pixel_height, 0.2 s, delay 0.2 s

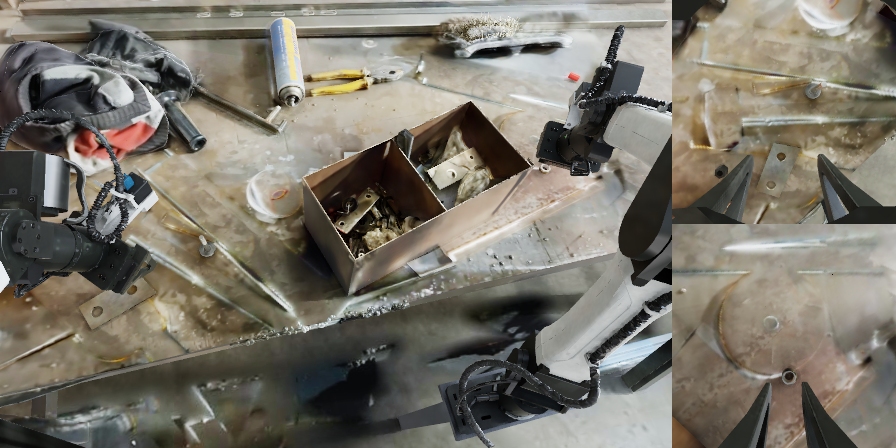R 434 652 486, 14 89 43, 95 0 -31, 31. L -284 607 255, 20 92 34, 84 2 -53, 67. Camera 700, 3 89 46, 100 -4 0

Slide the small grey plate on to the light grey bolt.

R553156048500500500501 L107279084500532496500
